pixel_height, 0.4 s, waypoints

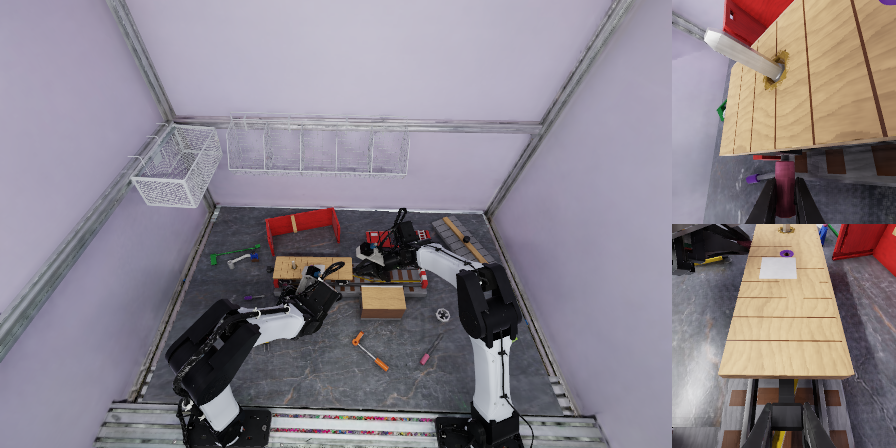R 83 785 464, -85 53 1, 1 0 100, 20. L -147 793 398, -49 49 72, 69 72 -1, 12. Camera 859, 1 77 64, 100 -1 0

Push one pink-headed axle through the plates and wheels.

R360271074500499500480 L285291063499500501525
